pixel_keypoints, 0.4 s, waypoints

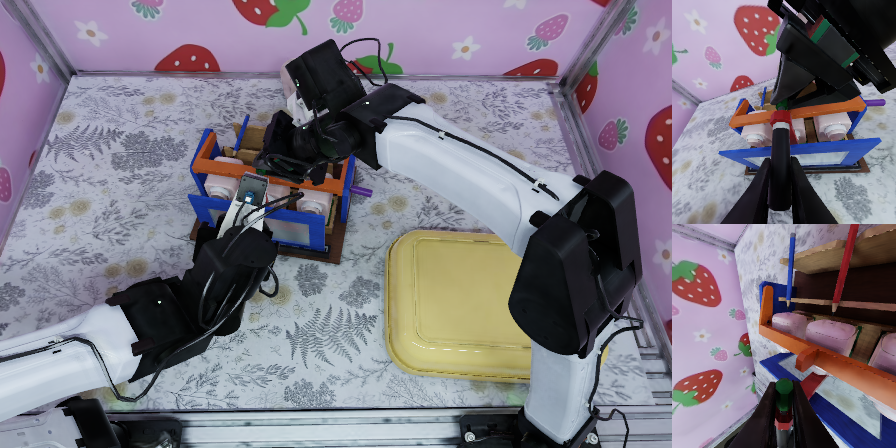R -108 -91 633, -71 15 69, 68 41 61, 15. L -128 -12 603, 2 -61 79, 95 27 18, 18. Camera 696, 3 -47 -88

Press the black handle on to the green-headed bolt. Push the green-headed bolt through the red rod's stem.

R479383500421415505431424491 L393574499418490496405485501
